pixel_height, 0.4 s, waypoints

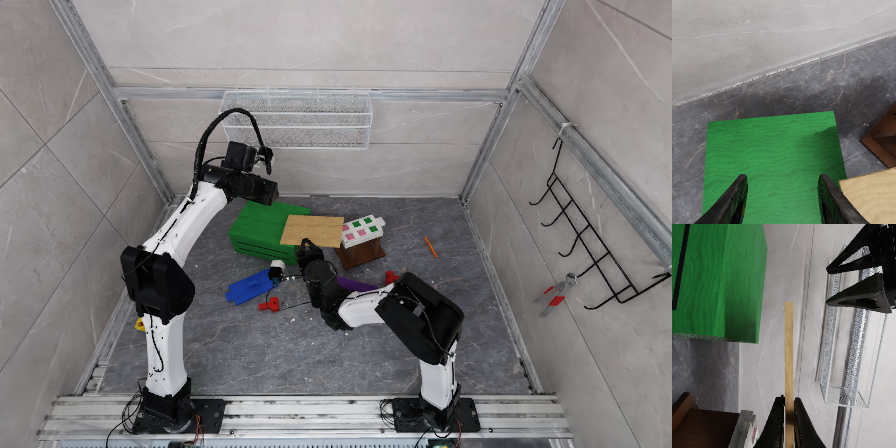R -75 703 527, -28 7 96, -7 -100 5, 5. L -193 642 669, 24 75 62, 93 0 -35, 50. Camera 877, 1 76 65, 100 -1 0

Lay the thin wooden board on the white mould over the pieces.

R362243199505456507495 L268192235500500500501
